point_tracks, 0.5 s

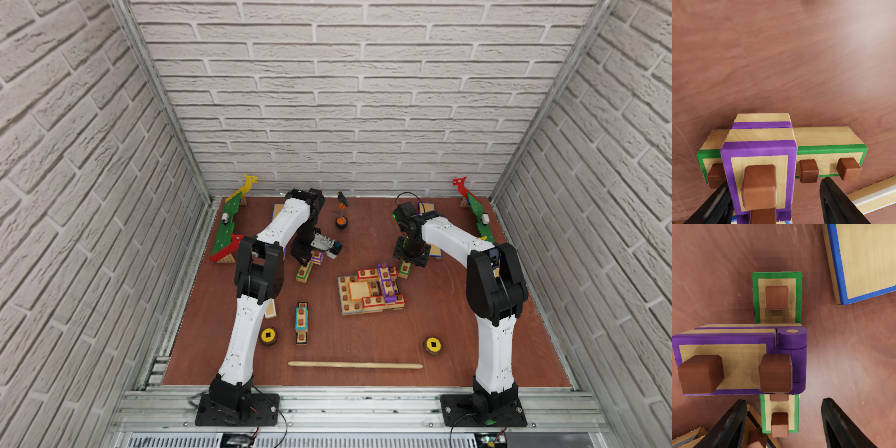R 238 120 996, 8 49 87, 93 28 -24, 56. L -97 104 1005, -3 68 73, -29 69 -66, 57. Camera 903, 0 -63 -78
0: (413.9, 245.1, 0.892)
1: (397.2, 257.1, 1.005)
2: (420.0, 264.3, 0.987)
10: (305.3, 231.3, 0.917)
11: (302.6, 264.4, 0.979)
12: (310.8, 246.7, 1.030)

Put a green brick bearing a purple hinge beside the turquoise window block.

0: (412.3, 248.2, 0.904)
1: (395.2, 258.9, 1.019)
2: (417.9, 266.2, 1.002)
10: (305.2, 231.0, 0.916)
11: (303.4, 262.9, 0.984)
12: (311.6, 244.3, 1.032)
